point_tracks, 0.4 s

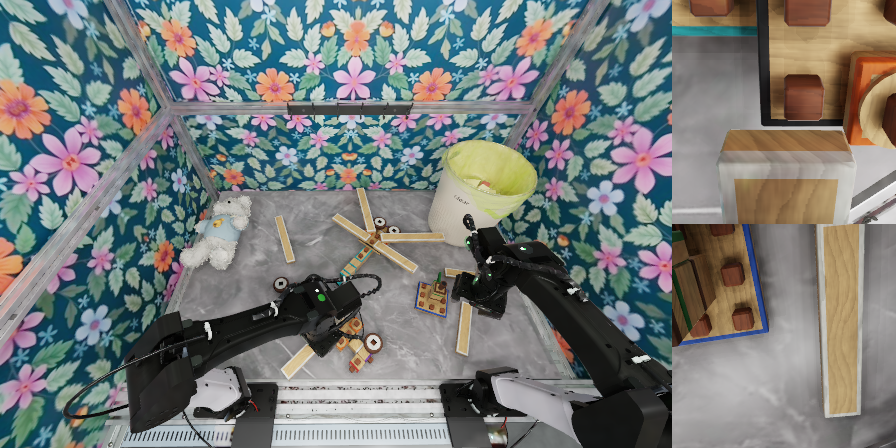R 342 210 655, 1 61 79, 88 37 -29, 65. L -44 305 661, -2 63 77, 70 56 -44, 31. Camera 799, 0 -62 -78
0: (489.4, 285.5, 0.560)
1: (450.8, 297.1, 0.668)
2: (484.5, 312.2, 0.643)
10: (317.2, 325.3, 0.568)
11: (325.8, 347.5, 0.649)
12: (312.6, 332.7, 0.672)

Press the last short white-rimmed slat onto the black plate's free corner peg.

0: (500.2, 288.2, 0.615)
1: (462.4, 300.2, 0.720)
2: (494.4, 312.1, 0.699)
10: (318.8, 323.9, 0.568)
11: (323.7, 341.3, 0.657)
12: (318.5, 335.6, 0.666)
